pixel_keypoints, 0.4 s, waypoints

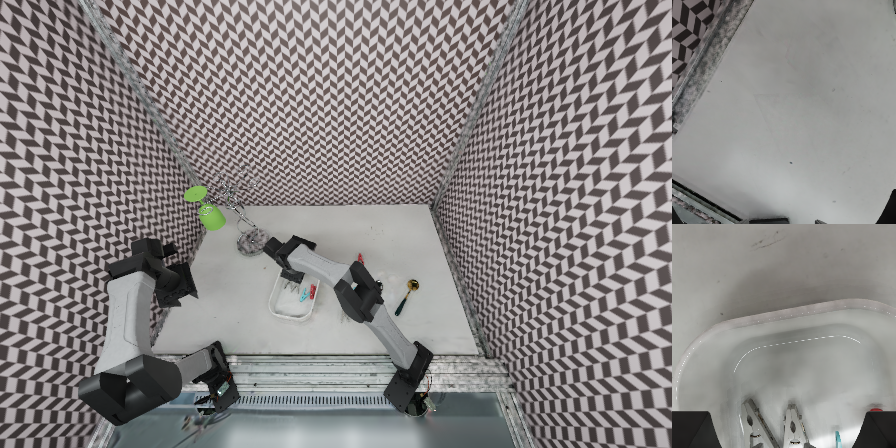R -161 218 905, 2 33 94, 93 34 -14, 29. L -463 238 732, -13 42 90, 86 -39 31, 48. Camera 881, -2 -64 -77

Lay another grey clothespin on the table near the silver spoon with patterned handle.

R454579516453580515467588514 L333605500362606498343621502
